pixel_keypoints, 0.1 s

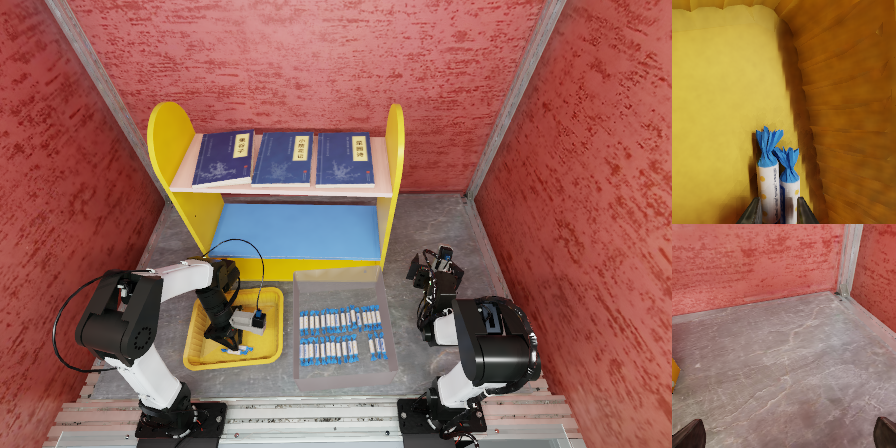R 281 106 908, 20 -59 78, 98 19 -11, 93. L -268 323 846, 25 88 40, -12 43 -89, 20. Camera 887, -1 -63 -77

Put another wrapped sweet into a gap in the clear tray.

R598602500577549500616561500 L385628507400690505407669512
